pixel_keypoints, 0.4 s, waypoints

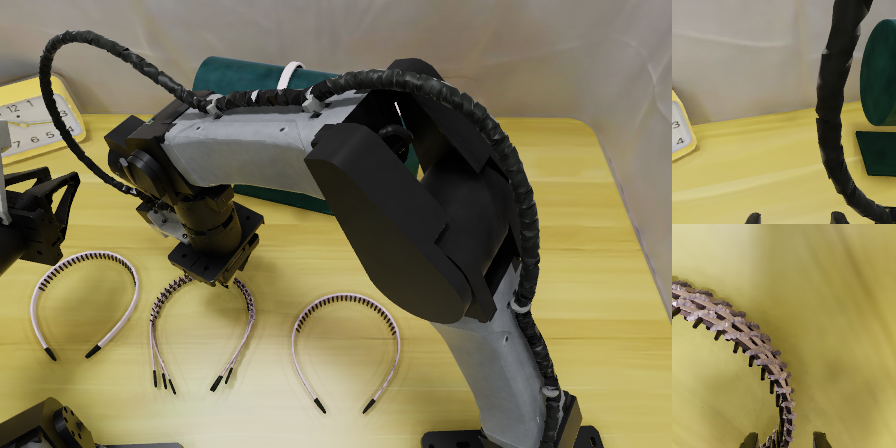R -135 63 621, 0 56 83, 50 -72 48, 25. L -301 -47 517, 20 -64 74, 98 18 -11, 31. Camera 592, 2 -54 -84

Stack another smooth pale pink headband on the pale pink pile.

R404469370396566403414512408 L142550500246441499198428500
